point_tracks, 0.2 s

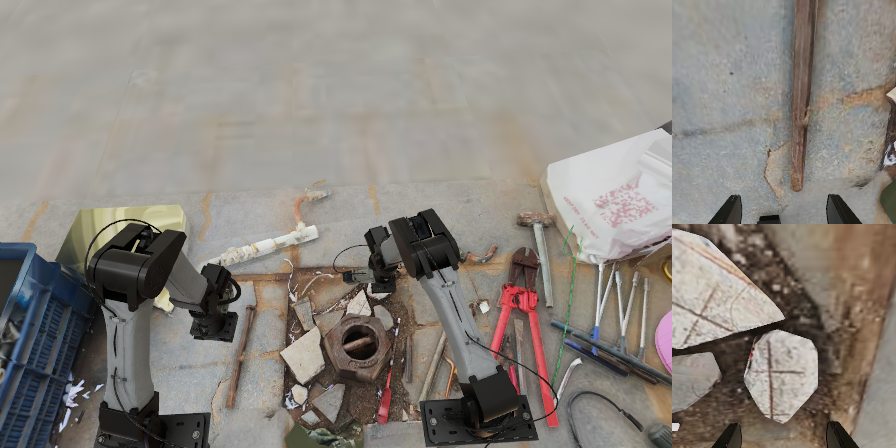R 132 178 1254, -2 42 91, -6 -91 41, 49. L -293 287 1066, 1 56 83, 100 7 -6, 49. Camera 1201, -1 -55 -83
0: (384.6, 270.3, 1.145)
1: (380.7, 293.9, 1.240)
2: (378.2, 271.9, 1.268)
10: (209.9, 318.1, 0.967)
11: (235.4, 336.7, 1.064)
12: (209.1, 334.3, 1.068)

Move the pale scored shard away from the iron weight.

0: (385.0, 269.8, 1.151)
1: (382.0, 293.1, 1.247)
2: (380.0, 271.1, 1.275)
10: (209.9, 318.1, 0.967)
11: (235.6, 336.7, 1.064)
12: (208.8, 334.3, 1.068)
